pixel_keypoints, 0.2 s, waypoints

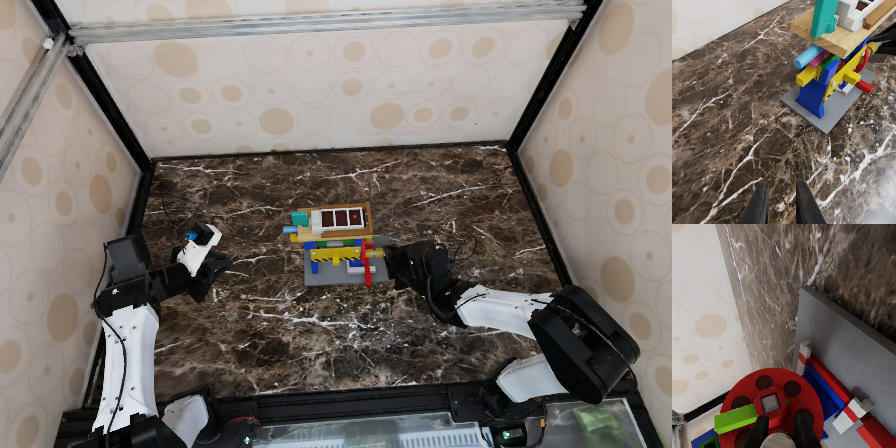R 126 68 951, -40 -36 84, 4 91 41, 15. L -233 77 814, 59 -23 77, 72 58 -38, 19. Camera 927, 0 -54 -84

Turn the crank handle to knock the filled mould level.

R577560502548514496547529495 L335585501394564500382547500
